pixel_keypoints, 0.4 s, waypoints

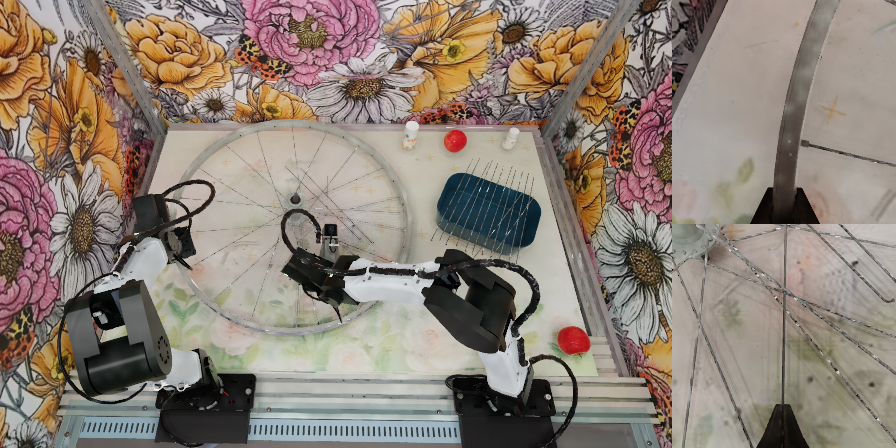R -22 105 968, -6 -11 99, 100 3 7, 1. L -380 56 962, -23 7 97, 93 -28 24, 13. Camera 928, -1 -51 -86

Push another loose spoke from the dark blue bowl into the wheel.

R492585511484566509495566510 L331534500345533499335537501
